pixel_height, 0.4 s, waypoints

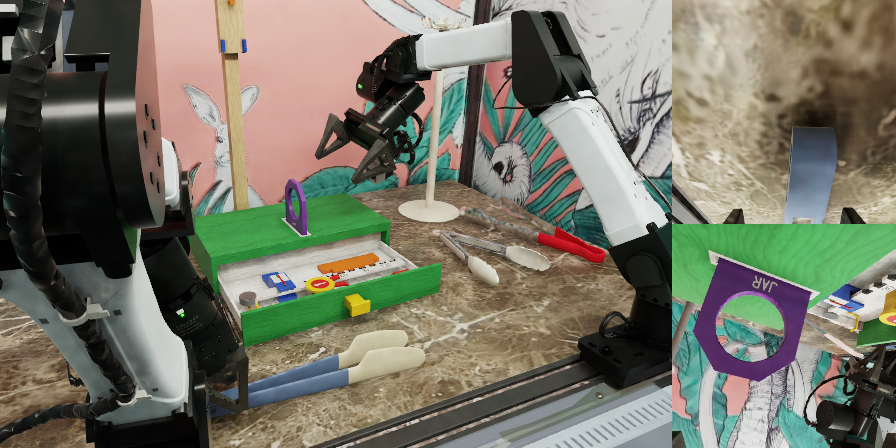R 6 229 814, -68 60 -42, 64 22 -73, 93. L -114 375 429, 33 94 9, -39 5 92, 47. Camera 410, 0 38 92, 100 0 0

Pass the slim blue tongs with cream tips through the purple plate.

R339165181500500500501 L239396017502499501499
